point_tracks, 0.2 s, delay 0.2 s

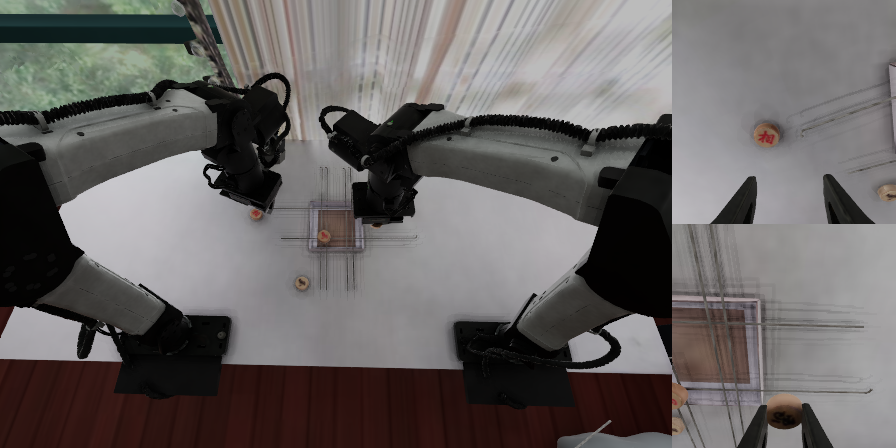R 80 -9 599, 0 39 92, 100 -3 2, 24. L -156 -40 617, -1 44 90, 92 35 -16, 47. Camera 614, -1 -41 -91
0: (386.1, 188.5, 0.489)
1: (365.5, 219.7, 0.599)
2: (388.0, 219.0, 0.599)
10: (242.6, 168.3, 0.509)
11: (273.4, 209.9, 0.612)
12: (243.9, 198.7, 0.623)

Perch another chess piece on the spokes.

0: (357.6, 197.9, 0.481)
1: (344.2, 227.9, 0.591)
2: (363.6, 227.7, 0.591)
10: (233.7, 174.1, 0.533)
11: (264.9, 213.4, 0.635)
12: (238.6, 199.0, 0.650)
